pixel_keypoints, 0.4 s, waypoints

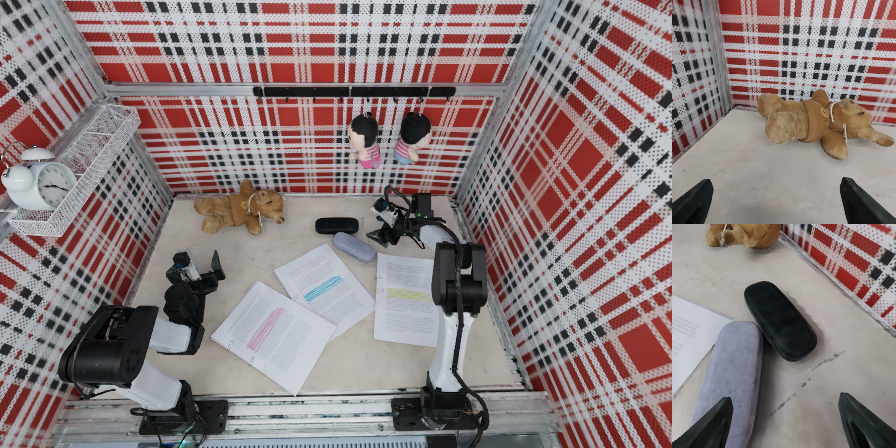R 133 9 1028, -71 0 70, 49 -71 50, 78. L -395 98 882, -18 -74 65, 98 -16 9, 92. Camera 899, 1 -63 -78

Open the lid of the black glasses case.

R560488586525507551529479553
